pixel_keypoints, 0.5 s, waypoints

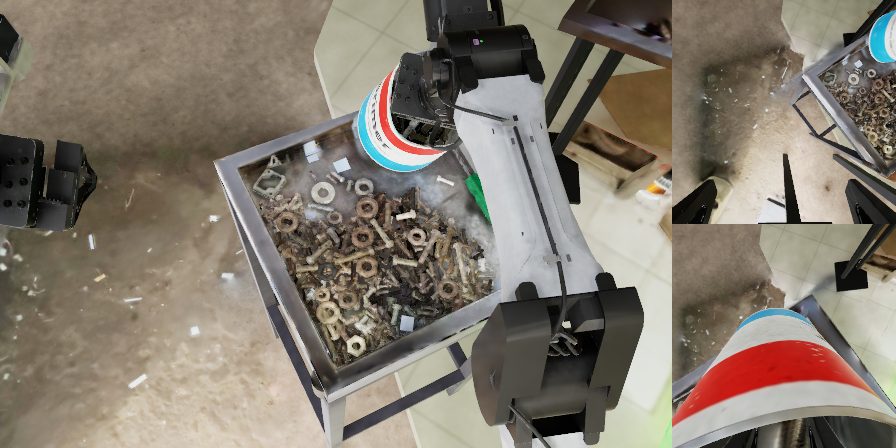R 111 -145 789, -4 -6 100, 98 21 5, 34. L -258 -44 564, 10 -8 99, 98 17 -9, 95. Camera 802, 0 -40 -92

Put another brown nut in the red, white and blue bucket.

R631298367572314387630321389 L120424500
